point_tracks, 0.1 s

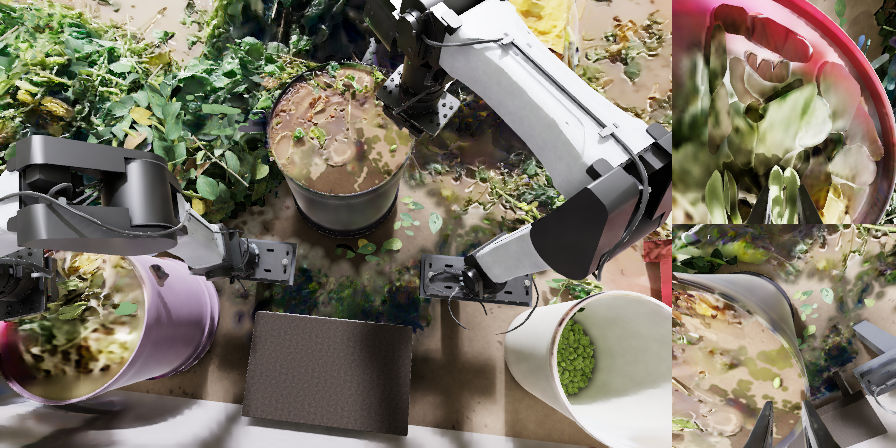R 120 -156 595, 5 22 97, 77 62 -18, 22. L -463 104 609, -8 26 96, -23 -94 24, 20. Camera 923, -5 -23 -97
0: (422.3, 84.9, 0.478)
1: (399.0, 121.0, 0.599)
2: (419.6, 135.7, 0.591)
10: (1.0, 277.9, 0.493)
11: (58.2, 274.7, 0.613)
12: (59.4, 298.2, 0.604)

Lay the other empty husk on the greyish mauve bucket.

0: (408.9, 91.4, 0.489)
1: (388.7, 127.8, 0.609)
2: (409.2, 142.4, 0.600)
10: (1.0, 277.8, 0.493)
11: (58.3, 275.5, 0.613)
12: (59.4, 297.2, 0.604)
